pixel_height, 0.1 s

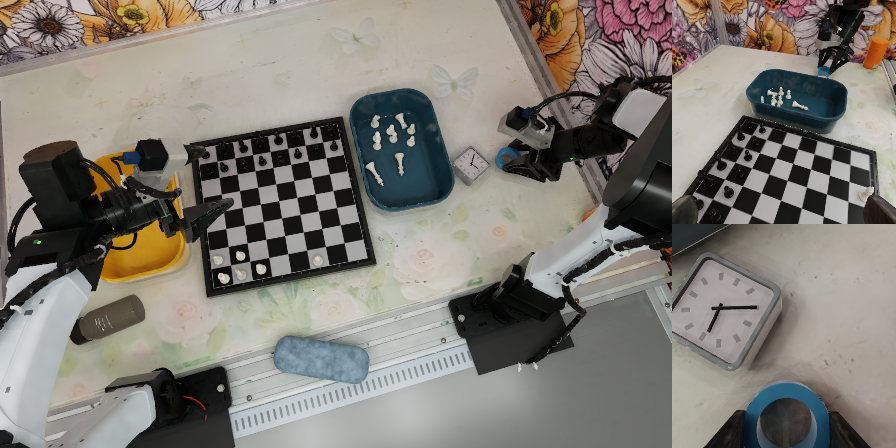R 342 767 371, -55 81 19, 36 3 93, 47. L -180 573 245, 83 29 48, 51 -2 -86, 91. Camera 792, 0 96 29, 100 0 0

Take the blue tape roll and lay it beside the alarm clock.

R510159019502497498455 L211178219500500500501
